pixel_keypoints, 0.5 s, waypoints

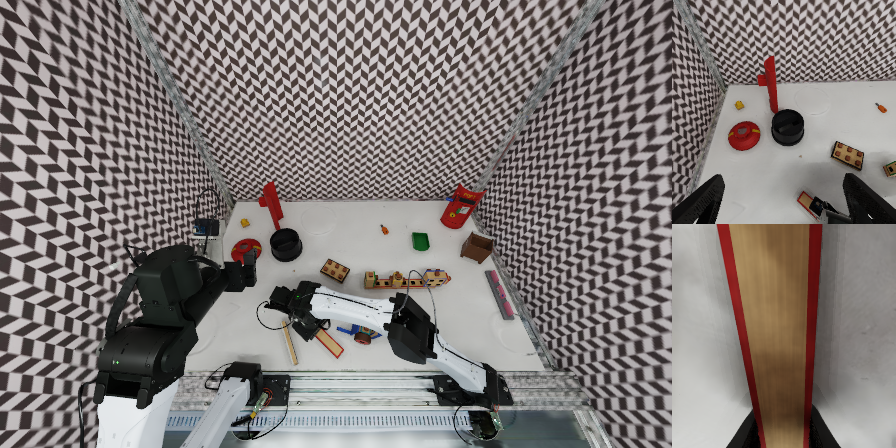R -70 334 739, 2 64 77, 65 -59 47, 31. L -225 64 507, 4 -40 92, 100 2 -4, 85. Camera 797, -1 -63 -78

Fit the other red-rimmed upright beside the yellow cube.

R475634482476656495480649475 L368597500424545500375542500
